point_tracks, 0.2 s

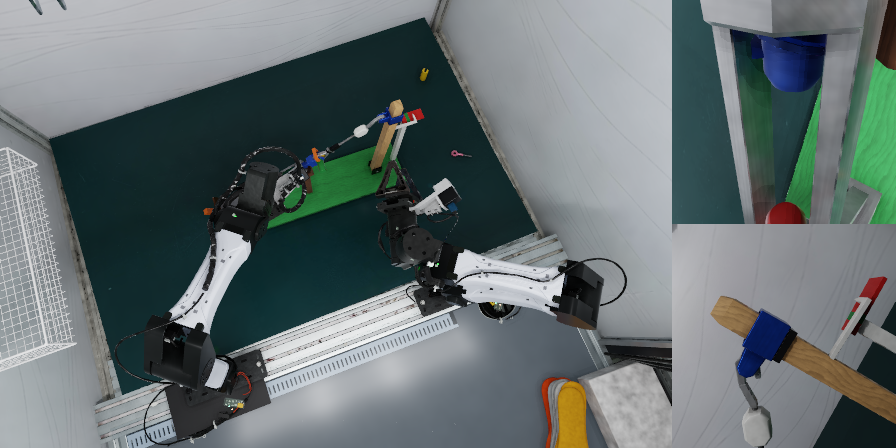R 127 -109 866, -5 -98 21, 48 16 86, 58. L -164 -87 1002, -2 -39 92, 52 79 34, 29. Camera 1093, 0 -25 -97
0: (402.8, 227.9, 0.841)
1: (390.8, 165.3, 0.833)
2: (404.4, 175.5, 0.900)
10: (259.2, 204.8, 0.892)
11: (272.7, 195.6, 1.011)
12: (260.9, 178.7, 0.994)

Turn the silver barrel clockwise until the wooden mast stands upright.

0: (402.9, 228.0, 0.841)
1: (390.6, 165.4, 0.833)
2: (404.3, 175.6, 0.900)
10: (253.1, 193.7, 0.891)
11: (269.9, 191.7, 1.009)
12: (266.0, 184.2, 1.007)
